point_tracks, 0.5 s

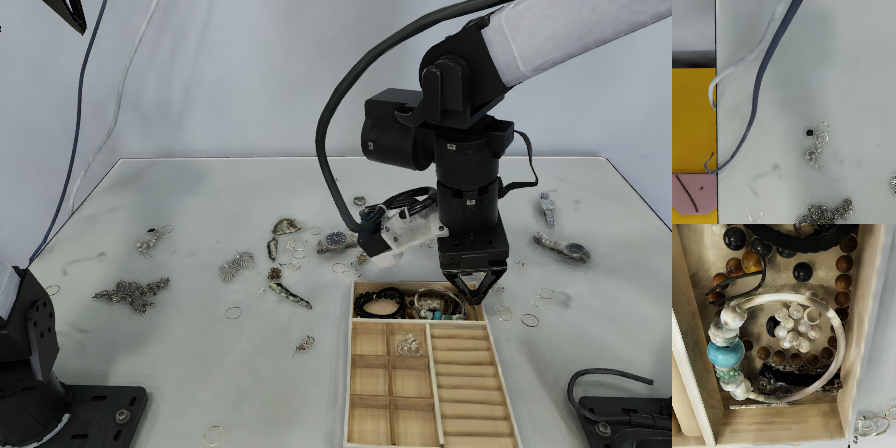R 151 64 532, 18 78 60, 8 -62 78, 42. L -327 -219 512, 5 43 90, 100 1 -6, 92. Camera 426, -2 -81 -59
0: (468.3, 193.8, 0.460)
1: (474.1, 301.7, 0.508)
2: (466.3, 262.0, 0.557)
10: (-54.2, -92.6, 0.404)
11: (83.7, 20.8, 0.509)
12: (-15.3, 22.6, 0.516)

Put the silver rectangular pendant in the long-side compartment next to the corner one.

0: (471.5, 201.4, 0.460)
1: (480.5, 308.6, 0.507)
2: (471.5, 267.9, 0.556)
10: (-54.3, -92.9, 0.404)
11: (83.7, 20.5, 0.509)
12: (-15.3, 22.4, 0.516)
